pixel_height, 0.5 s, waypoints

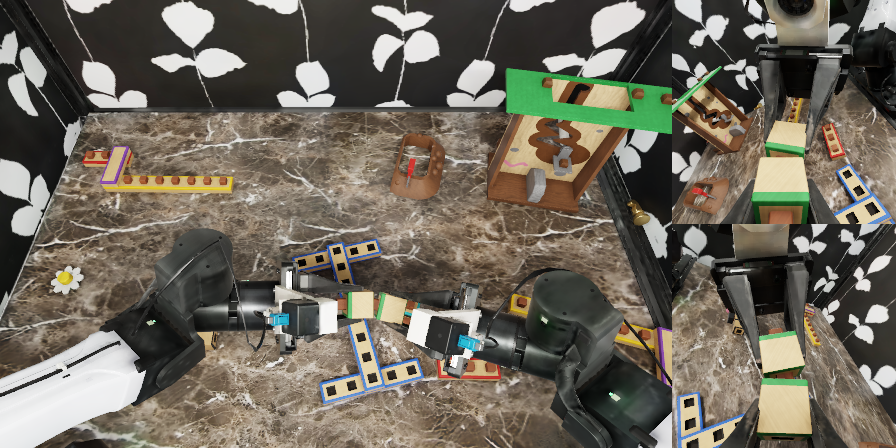R 72 504 190, -90 24 37, 24 -44 87, 31. L 15 500 197, 98 19 9, -1 49 -87, 31. Camera 712, -1 85 53, 100 1 0

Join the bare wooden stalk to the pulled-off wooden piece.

R393310212507474508469 L351300211499497502469
